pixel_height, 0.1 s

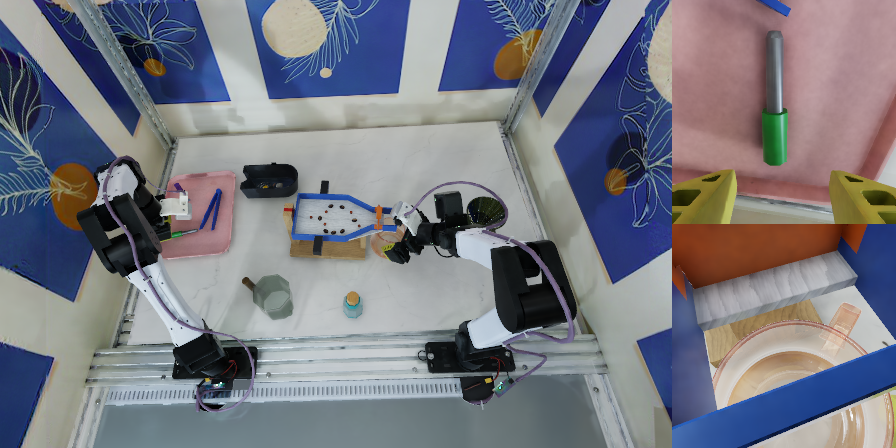R 105 863 484, -74 57 34, 43 2 90, 92. L -528 880 530, 4 100 -2, 26 -4 -96, 46. Camera 935, -4 86 52, 100 5 0

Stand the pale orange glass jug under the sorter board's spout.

R395232085503500501501 L169230043504502502499
